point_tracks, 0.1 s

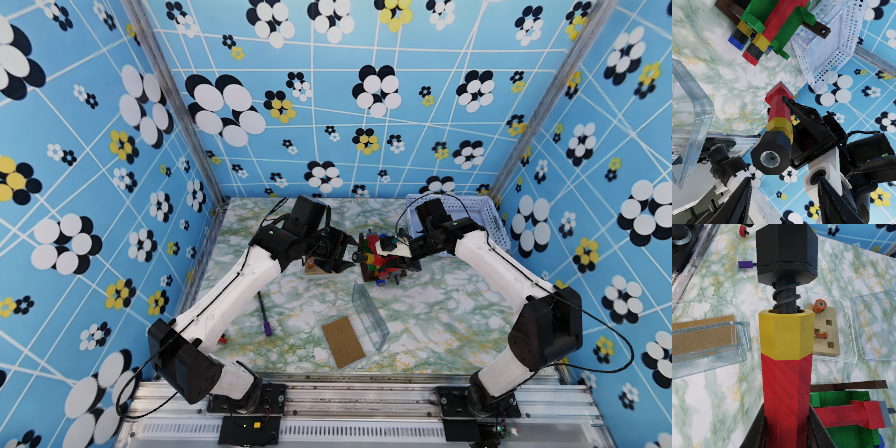R 135 106 801, -75 39 54, -12 -87 47, 26. L 45 76 719, 76 22 61, 33 -94 -6, 44. Camera 896, 0 -64 -77
0: (422.9, 246.6, 0.736)
1: (385.7, 269.3, 0.790)
2: (382.4, 254.0, 0.812)
10: (315.9, 245.9, 0.646)
11: (358.1, 242.3, 0.718)
12: (349.7, 266.1, 0.721)

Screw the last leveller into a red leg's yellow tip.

0: (422.9, 246.7, 0.736)
1: (384.8, 264.9, 0.796)
2: (383.4, 258.3, 0.806)
10: (320.2, 247.2, 0.660)
11: (361.2, 243.9, 0.732)
12: (352.3, 267.2, 0.737)
